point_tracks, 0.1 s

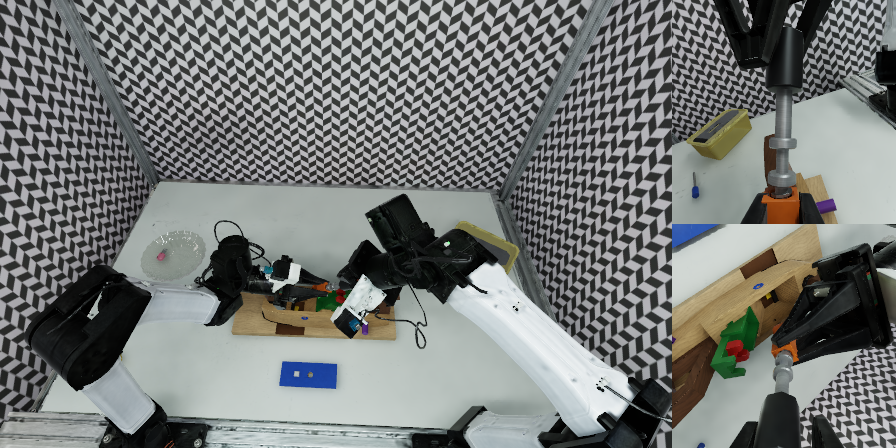R 27 104 650, -51 27 82, -72 -66 -23, 31. L -27 129 717, 99 11 -3, -11 92 -38, 18. Camera 817, 1 -65 -76
0: (392.2, 269.4, 0.552)
1: (360.2, 288.8, 0.656)
2: (340.7, 271.7, 0.644)
10: (264.2, 280.7, 0.721)
11: (321.3, 296.8, 0.710)
12: (323.6, 278.5, 0.724)

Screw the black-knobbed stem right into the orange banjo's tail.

0: (391.5, 268.8, 0.553)
1: (359.2, 289.4, 0.655)
2: (339.7, 271.9, 0.644)
10: (264.2, 280.8, 0.721)
11: (321.8, 292.4, 0.713)
12: (323.1, 282.7, 0.721)
